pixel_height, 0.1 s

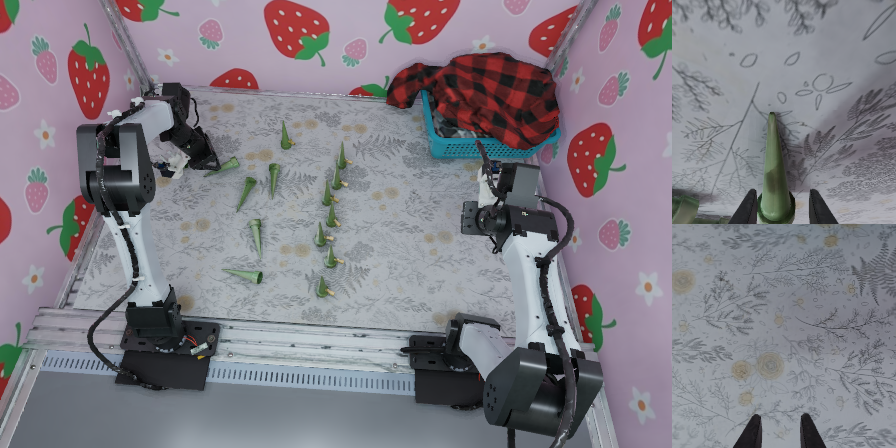R 315 720 427, 4 83 56, 100 0 -6, 22. L -303 841 656, 28 94 18, -45 -3 89, 30. Camera 876, 2 87 49, 100 -2 0

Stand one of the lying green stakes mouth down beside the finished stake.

R475217155500500500501 L216170010497500499501
